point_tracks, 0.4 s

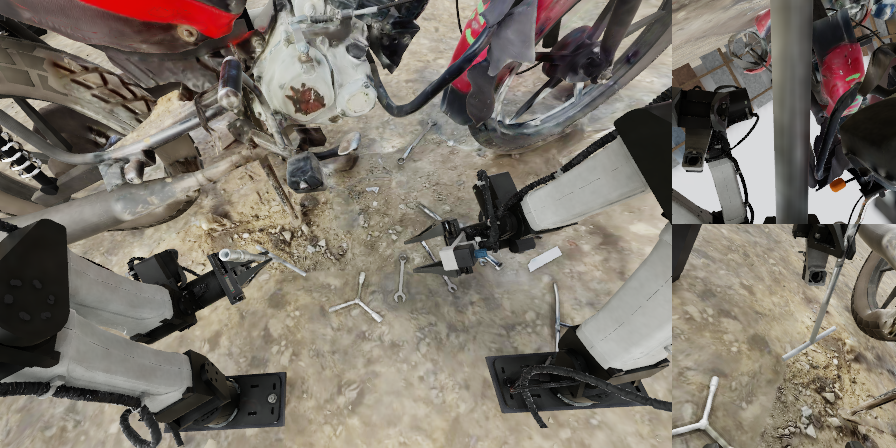R 153 61 546, -93 29 24, -31 -95 -3, 53. L -141 68 560, 86 -46 23, -50 -86 12, 12. Camera 761, -13 -52 -84
0: (480.0, 238.5, 0.517)
1: (420.5, 273.5, 0.547)
2: (409.3, 237.6, 0.545)
10: (206.8, 289.5, 0.532)
11: (261.4, 251.4, 0.562)
12: (268.8, 265.3, 0.558)

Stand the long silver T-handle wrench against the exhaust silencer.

0: (503.4, 236.9, 0.517)
1: (443.0, 271.8, 0.559)
2: (432.6, 236.3, 0.582)
10: (176.6, 294.7, 0.527)
11: (227.2, 249.1, 0.565)
12: (233.5, 256.4, 0.562)
